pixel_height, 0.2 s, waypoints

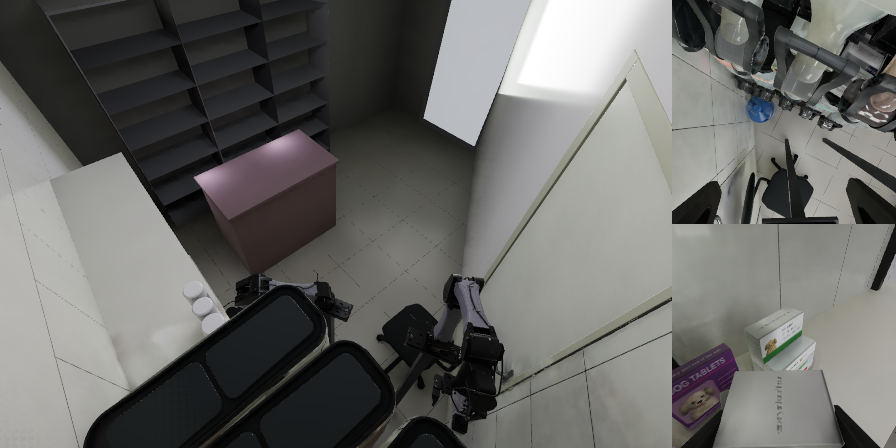R -575 1392 551, -97 25 -3, -3 0 100, 71. L 320 1012 165, -19 90 -40, -92 -1 40, 92. Camera 1526, 0 77 64, 100 0 0

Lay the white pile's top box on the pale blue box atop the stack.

R205325157500499506497 L451409514
